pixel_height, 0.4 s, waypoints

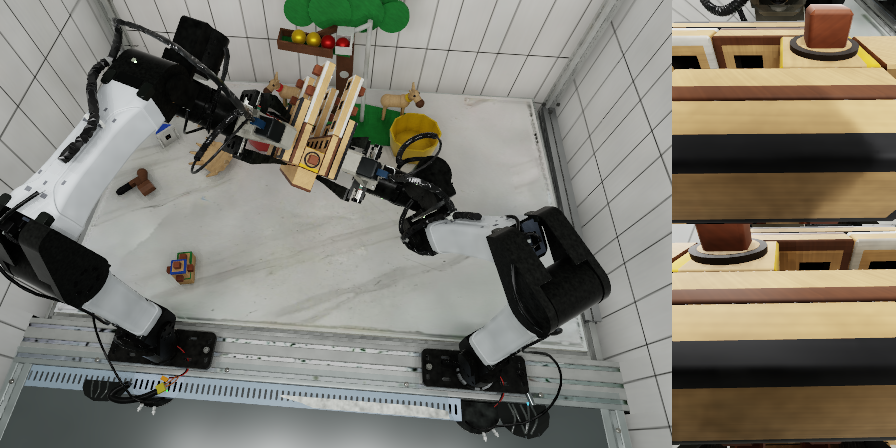R -19 561 435, -93 -22 28, 36 -50 79, 63. L -79 531 443, 78 62 4, -35 50 -79, 63. Camera 847, 1 88 48, 100 -1 0

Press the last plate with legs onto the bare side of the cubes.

R318151319510498507459 L303154305488514497458
